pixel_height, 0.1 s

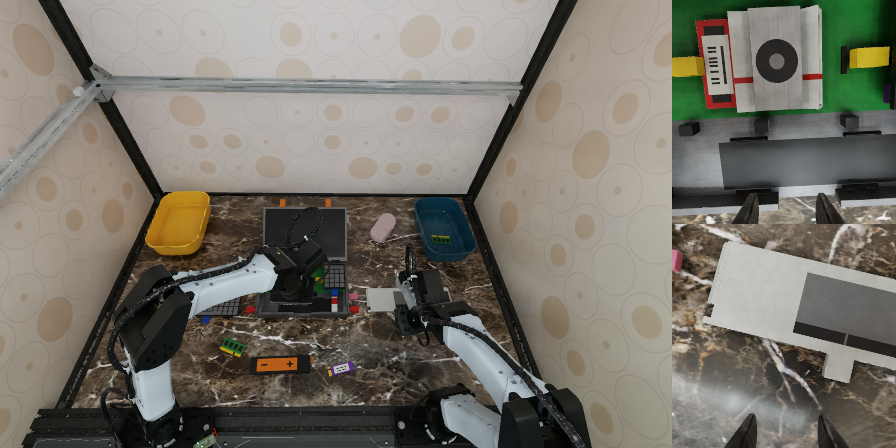R 199 807 367, -12 91 41, 96 1 27, 37. L -92 805 425, 2 96 28, 100 -1 -3, 33. Camera 875, 2 76 65, 100 -2 0

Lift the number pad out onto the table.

R406318068500500500501 L322290069505493502501
